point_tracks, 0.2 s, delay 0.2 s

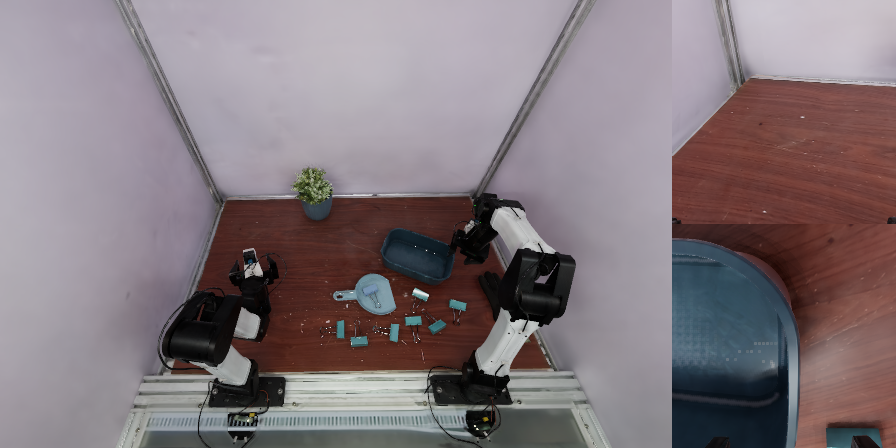R 404 110 894, -13 59 79, 89 43 -17, 50. L -273 120 886, -33 -64 69, 94 -20 27, 87. Camera 874, -1 -64 -77
0: (478.0, 237.2, 0.798)
1: (447.9, 252.6, 0.900)
2: (468.3, 262.1, 0.888)
10: (257.4, 290.3, 0.803)
11: (269.2, 256.8, 0.901)
12: (235.8, 264.3, 0.872)

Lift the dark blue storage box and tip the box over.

0: (469.1, 247.5, 0.835)
1: (441.3, 261.0, 0.937)
2: (460.9, 270.4, 0.925)
